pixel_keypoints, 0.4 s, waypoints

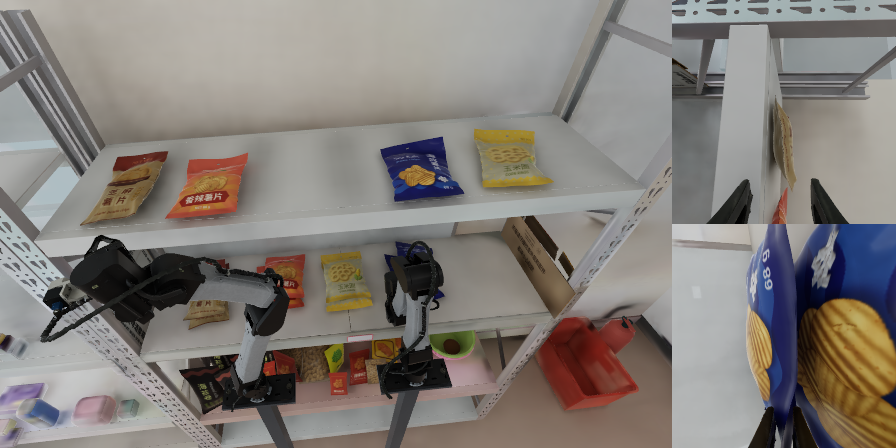R 247 196 1264, 34 -34 88, -10 92 39, 15. L -459 49 691, -64 -49 60, -7 -74 -67, 45. Camera 1068, -3 -72 -69

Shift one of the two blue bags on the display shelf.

R564610488568580493567588489 L289589500263517497281553503
